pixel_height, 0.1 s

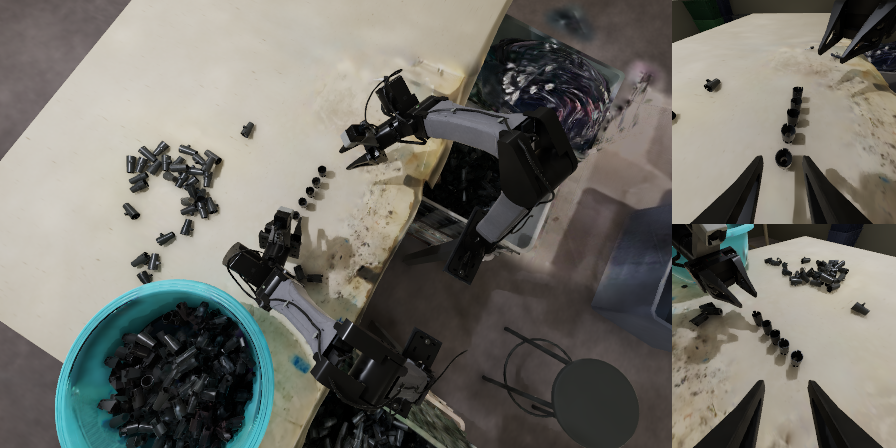R 32 738 306, -80 51 -32, -36 1 93, 46. L -115 765 149, 23 45 86, 96 3 -27, 43. Camera 848, 0 98 18, 100 0 0

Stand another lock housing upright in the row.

R347158110500500500501 L282226096504454503498
